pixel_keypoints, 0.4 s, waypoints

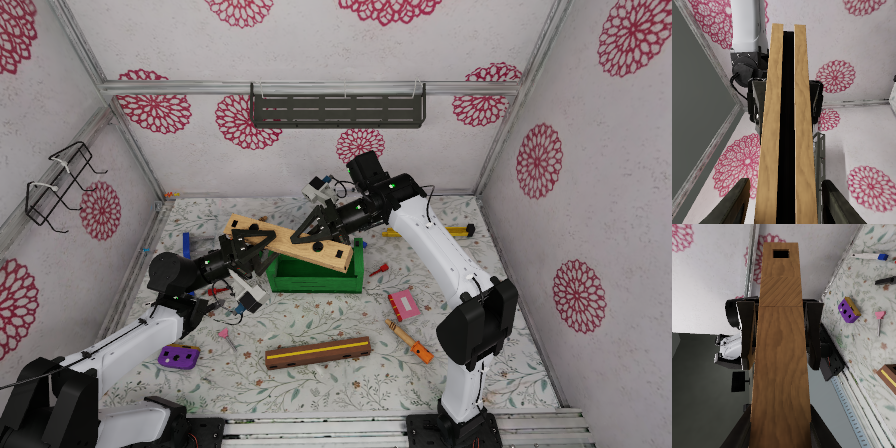R -69 32 655, -91 41 1, 18 40 90, 34. L -122 36 664, 92 -38 1, 16 43 89, 54. Camera 881, -1 -64 -77

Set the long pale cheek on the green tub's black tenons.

R521487501463522524466527477 L382562494444537491432516498
